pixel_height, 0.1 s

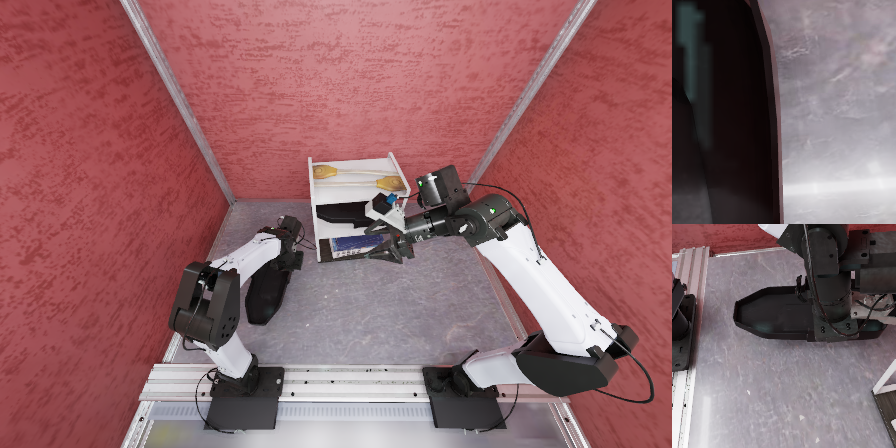R 82 417 291, -83 55 5, 9 4 100, 63. L -159 721 392, -1 98 19, 100 3 -9, 4. Camera 797, 1 77 64, 100 -1 0

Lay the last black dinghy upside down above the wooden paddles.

R370243380500500500501 L285269143515523514496
